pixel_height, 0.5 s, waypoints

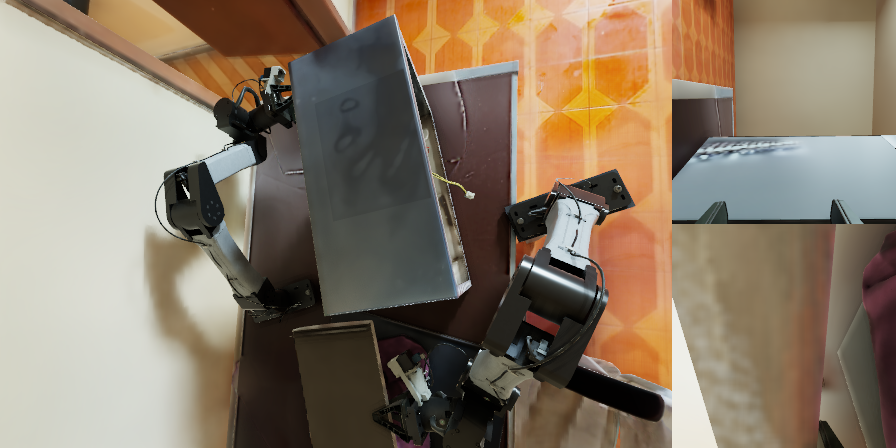R -213 704 -282, -98 9 -16, 8 99 9, 31. L -387 694 413, 96 0 29, 0 -100 0, 55. Camera 842, -40 91 13, 91 40 0

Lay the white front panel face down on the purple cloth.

R392400093496502495469 L305095149500500500501
